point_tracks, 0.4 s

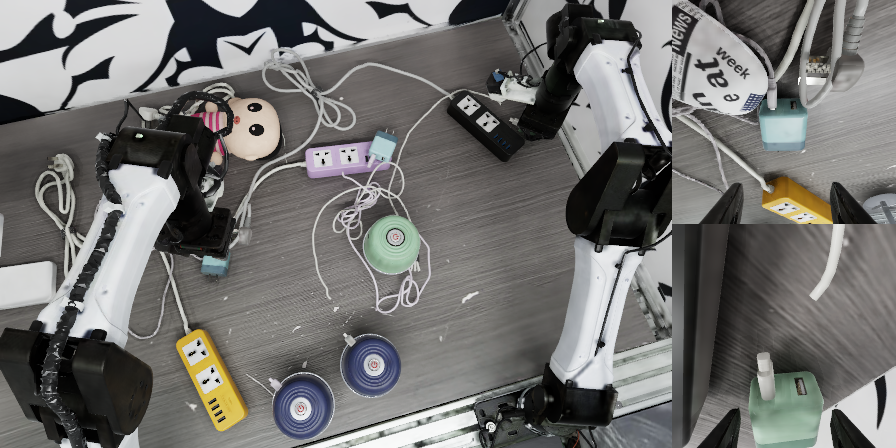R 390 -196 850, 15 25 96, 48 -86 15, 59. L -210 45 705, -3 51 86, 99 10 -3, 58. Camera 772, 1 -31 -95
0: (558.8, 88.8, 0.735)
1: (529.5, 139.7, 0.844)
2: (546.0, 106.0, 0.856)
10: (185.1, 212.3, 0.601)
11: (228.9, 254.5, 0.704)
12: (181.0, 249.4, 0.706)

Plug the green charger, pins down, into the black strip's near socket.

0: (558.4, 90.0, 0.738)
1: (529.2, 140.4, 0.847)
2: (545.8, 107.1, 0.859)
10: (185.0, 212.3, 0.601)
11: (229.1, 254.5, 0.704)
12: (180.9, 249.4, 0.706)
